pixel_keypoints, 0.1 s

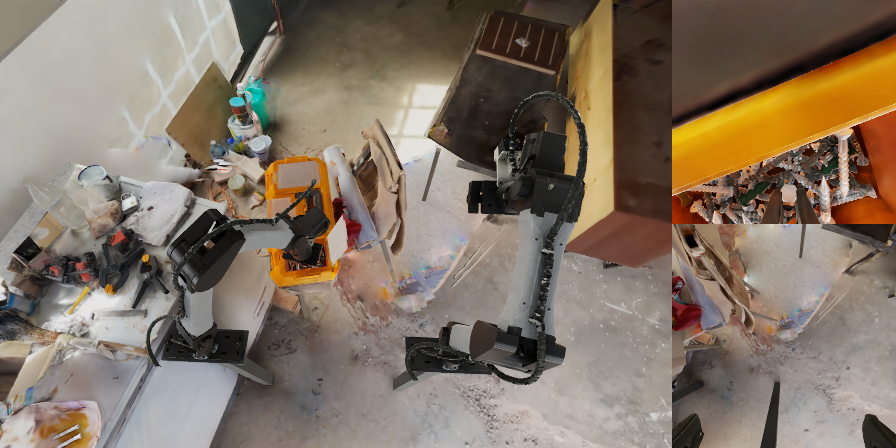R 334 -52 789, 4 -2 100, 100 3 -4, 93. L -84 106 1100, 11 36 92, 96 21 -20, 10. Camera 1000, -1 -47 -88

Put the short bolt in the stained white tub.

R680460500626463500683465500 L464535497475554498468551497
